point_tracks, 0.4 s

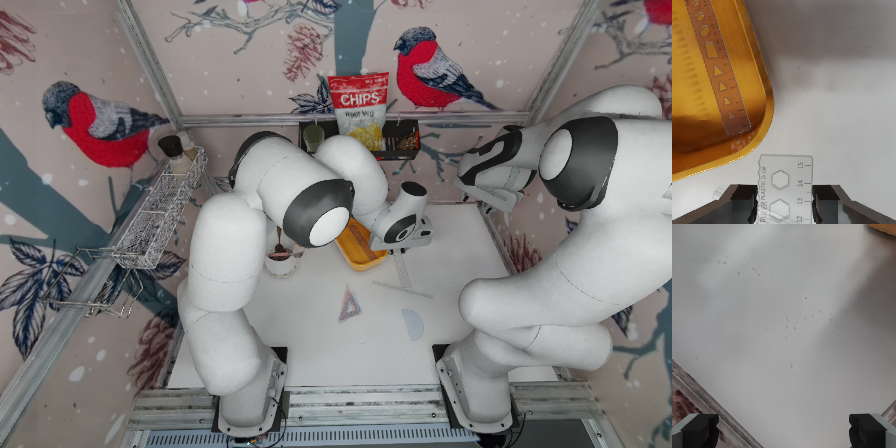R 482 -67 956, 0 65 76, -71 -53 46, 73. L 208 91 953, 0 66 75, 99 -9 8, 30. Camera 894, -1 -65 -76
0: (491.8, 177.1, 0.865)
1: (490.2, 211.5, 0.934)
2: (464.6, 197.8, 0.978)
10: (403.4, 228.0, 0.862)
11: (404.3, 250.1, 0.955)
12: (389.9, 251.5, 0.951)

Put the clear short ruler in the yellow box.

0: (491.8, 177.1, 0.865)
1: (490.4, 211.6, 0.934)
2: (464.5, 197.7, 0.978)
10: (389.2, 216.5, 0.892)
11: (390.9, 238.4, 0.986)
12: (378.0, 241.0, 0.979)
